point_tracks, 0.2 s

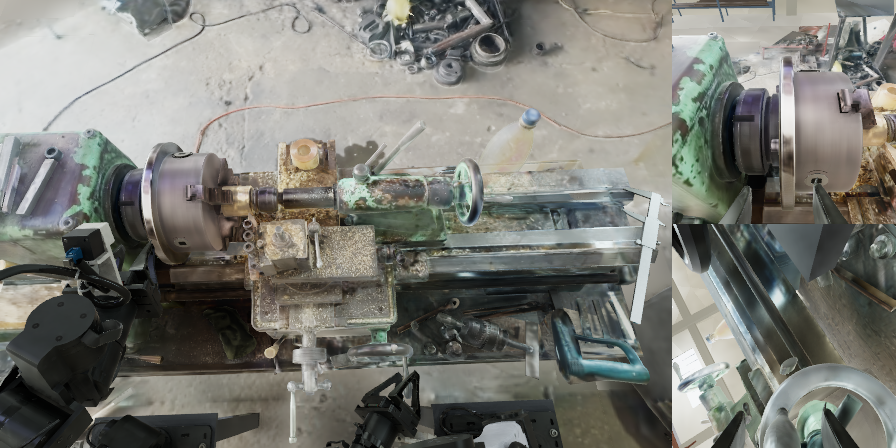R 124 279 734, 53 -59 61, -52 35 78, 44. L -281 40 573, -4 -70 71, 100 -4 2, 35. Camera 1766, -1 -39 -92
0: (373.9, 440.7, 0.661)
1: (417.3, 378.6, 0.709)
2: (394.1, 380.5, 0.759)
10: (103.3, 328.3, 0.487)
11: (154.5, 251.8, 0.573)
12: (114.8, 253.3, 0.572)

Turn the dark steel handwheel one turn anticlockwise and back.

0: (368.3, 443.4, 0.670)
1: (417.1, 385.4, 0.707)
2: (398.1, 387.0, 0.761)
10: (103.3, 328.4, 0.487)
11: (154.6, 251.8, 0.573)
12: (114.6, 253.3, 0.572)
